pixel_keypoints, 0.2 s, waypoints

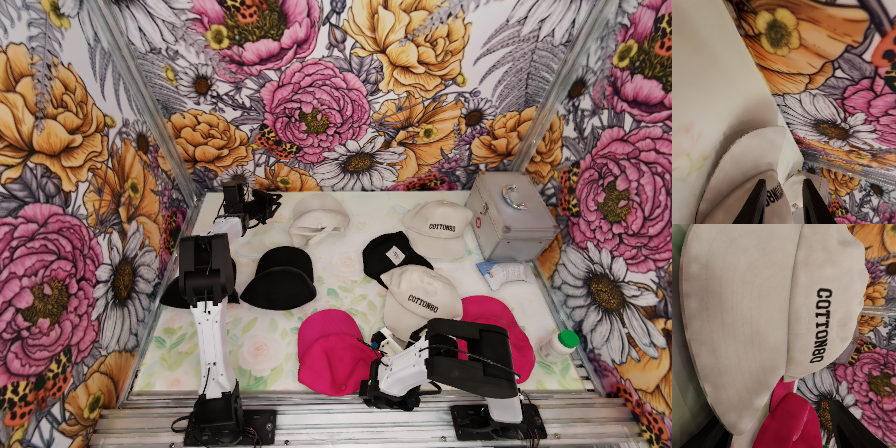R 226 292 834, 46 -44 77, 13 -83 -55, 69. L -193 -80 1082, 57 -32 76, 21 -83 -51, 27. Camera 866, -1 -65 -76

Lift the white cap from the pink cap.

R572722495579687501591651498 L415480500443453498442475502
